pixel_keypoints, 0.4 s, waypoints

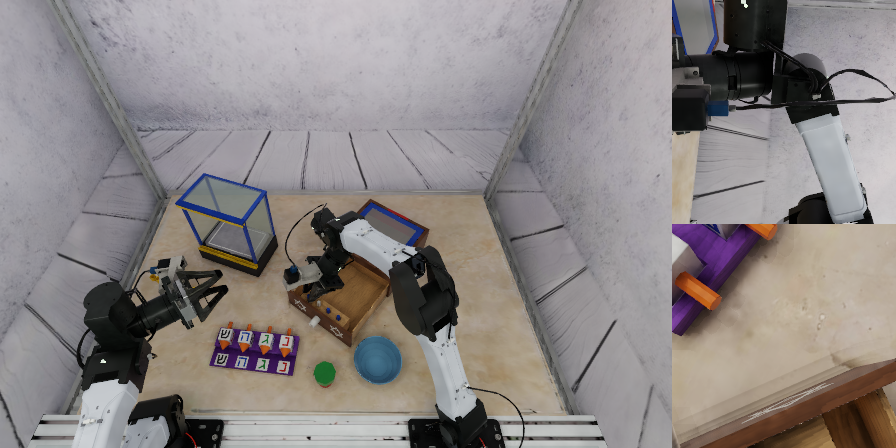R -68 181 903, -50 75 44, -49 -66 57, 29. L -233 117 694, 82 -41 40, 0 -70 -71, 49. Camera 879, 0 -65 -76

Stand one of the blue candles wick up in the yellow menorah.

R496556500476609509472600491 L321633493378569484387599496
